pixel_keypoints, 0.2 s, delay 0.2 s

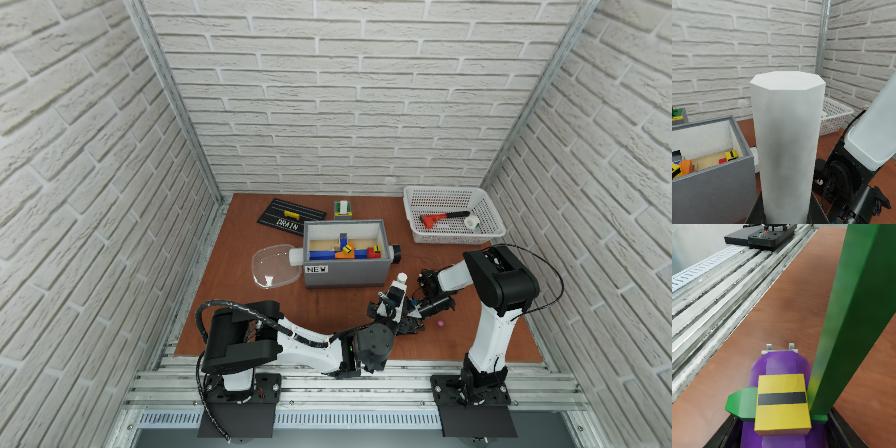R 173 316 844, -88 47 9, -33 -73 60, 54. L 159 166 685, 44 -69 58, 90 32 -30, 20. Camera 865, 2 -65 -76

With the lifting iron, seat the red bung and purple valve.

R589626496559665501551639492 L546661502565599508555593500
